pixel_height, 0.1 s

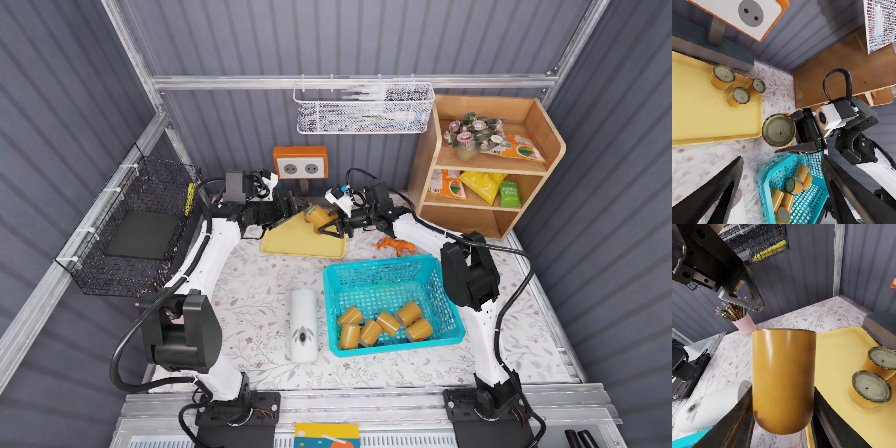R -46 696 566, -96 28 0, 9 31 94, 47. L -116 613 551, 64 54 54, 70 -71 -12, 77. Camera 873, -1 77 63, 100 1 0

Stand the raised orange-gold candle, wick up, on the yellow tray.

R321220204507496507454 L296211266499500499501
